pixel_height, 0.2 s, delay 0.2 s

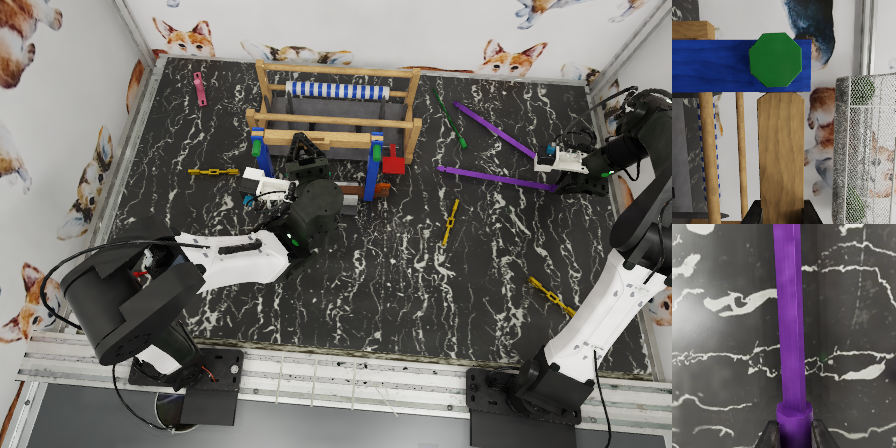R 493 764 423, -23 97 5, 22 0 98, 17. L -59 589 413, -23 3 97, 0 -100 3, 20. Camera 801, 1 92 40, 100 -1 0

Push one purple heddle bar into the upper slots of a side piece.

R568162128537492496483 L300143212500500500480
